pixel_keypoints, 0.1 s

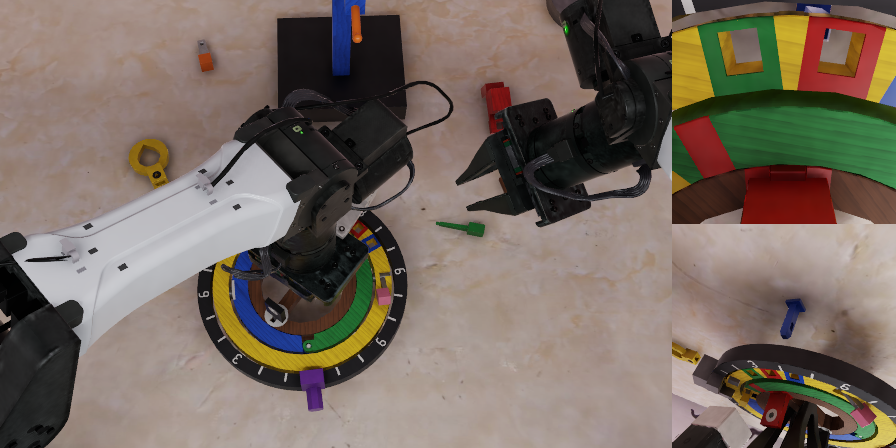R 130 -31 744, -57 26 78, 35 94 -6, 24. L -29 52 803, -1 39 92, 81 54 -22, 12. Camera 845, 0 -39 -92

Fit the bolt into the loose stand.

R745383500631413501649486500 L469519517481590517464573513
